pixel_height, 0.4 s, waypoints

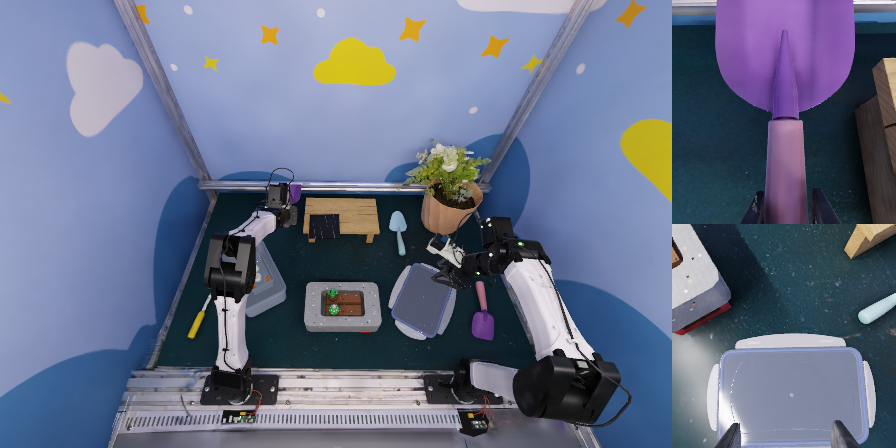R 305 676 382, -48 82 30, 52 0 86, 47. L -167 800 690, 5 74 67, 100 -3 -4, 23. Camera 880, 2 78 63, 100 -2 0

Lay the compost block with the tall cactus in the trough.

R439272204500500500501 L287222044494498502489
